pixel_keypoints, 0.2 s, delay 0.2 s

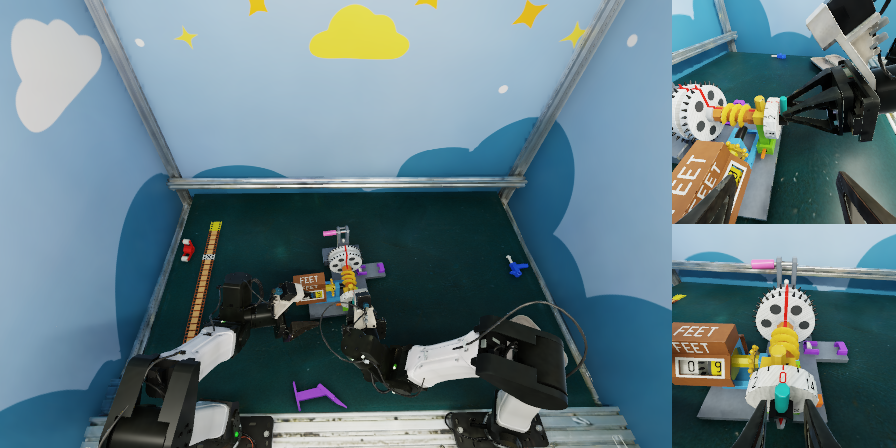R 52 207 859, -17 -55 82, 98 -13 12, 29. L -65 206 827, 92 -2 40, 28 76 -59, 76. Camera 906, 2 -63 -78

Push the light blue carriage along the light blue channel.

R531679495509621492530616494 L425635500478655497469598503
